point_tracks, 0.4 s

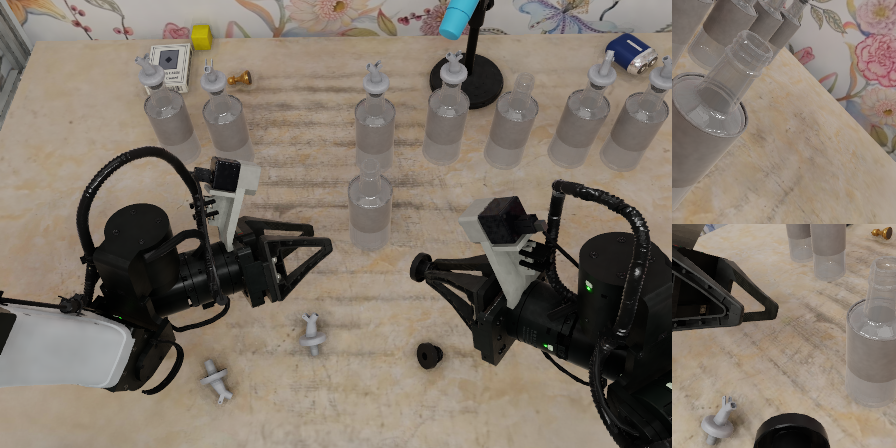R 103 50 608, -74 -29 61, 64 -58 50, 12. L -26 18 669, 91 -29 28, 36 25 -90, 56. Camera 705, -4 -52 -85
0: (556.0, 321.1, 0.535)
1: (430.9, 284.9, 0.600)
2: (448.8, 264.8, 0.616)
10: (204.6, 274.7, 0.635)
11: (323.5, 250.0, 0.635)
12: (301.1, 231.1, 0.703)

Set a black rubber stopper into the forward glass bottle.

0: (516.2, 306.0, 0.545)
1: (387.1, 265.5, 0.570)
2: (395.4, 248.3, 0.579)
10: (181.9, 303.4, 0.576)
11: (302.0, 248.8, 0.561)
12: (302.2, 272.4, 0.632)
